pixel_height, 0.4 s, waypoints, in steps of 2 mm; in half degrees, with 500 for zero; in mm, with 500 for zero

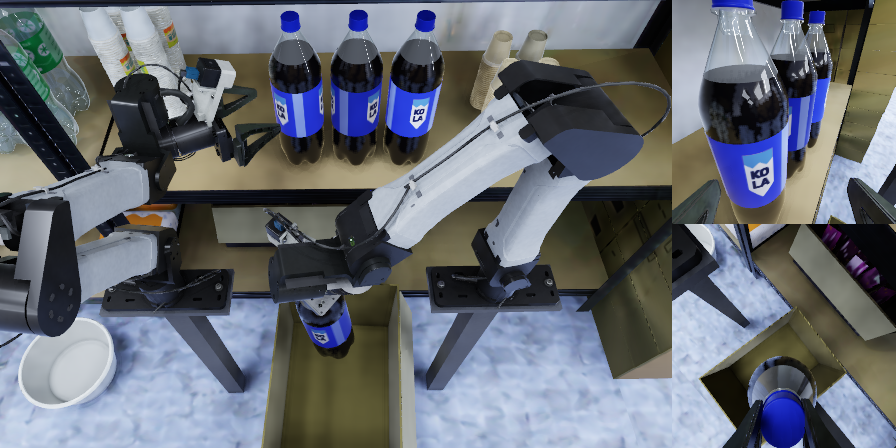R -49 686 339, -34 86 37, 64 -8 76, 28. L -127 541 562, 88 9 47, 47 -2 -88, 91. Camera 1331, -1 84 54, 100 1 0

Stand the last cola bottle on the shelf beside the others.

R344201383504501516472 L269116394499499501501
